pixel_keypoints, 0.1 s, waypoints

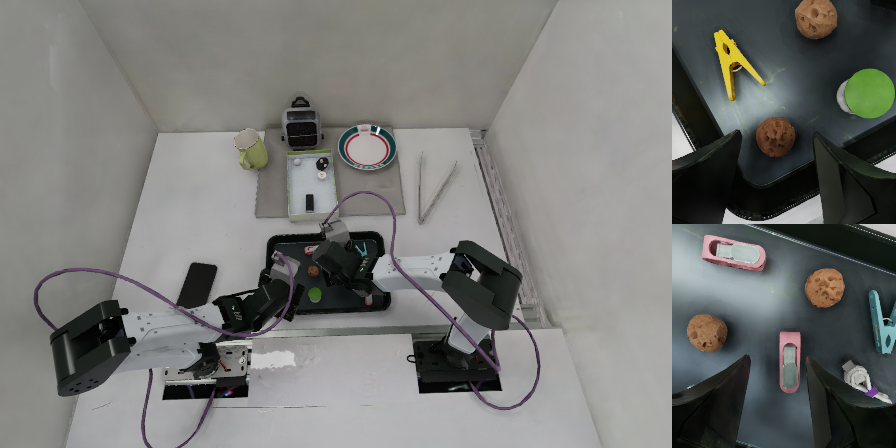R 1 120 997, -26 -18 95, 93 -31 20, 46. L -132 188 970, 32 -26 91, 90 39 -21, 56. Camera 969, 1 -50 -87

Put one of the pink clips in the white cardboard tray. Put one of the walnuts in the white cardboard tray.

R515589511490575511515561511 L428637503462613503441596502
